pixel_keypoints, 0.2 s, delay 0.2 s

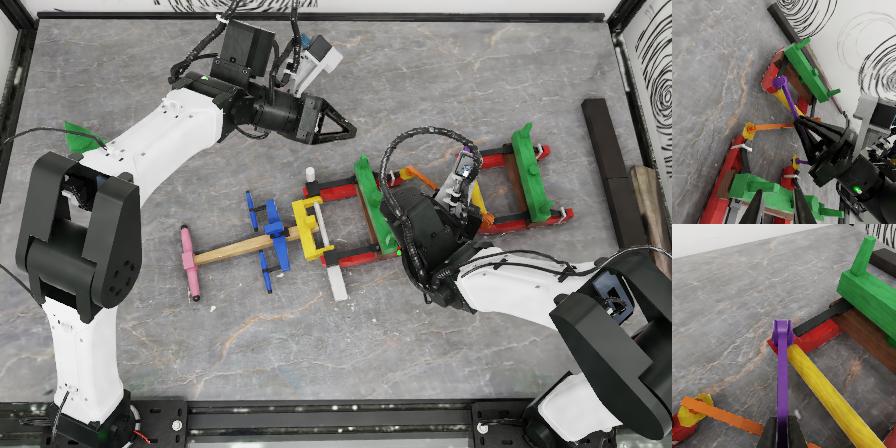R 182 -51 863, 33 -58 75, 92 37 -12, 7. L 14 -140 810, 90 17 40, 35 26 -90, 17. Camera 853, 2 -36 -93

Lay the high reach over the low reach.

R600519502603445502627458500 L433328500513362503506358498
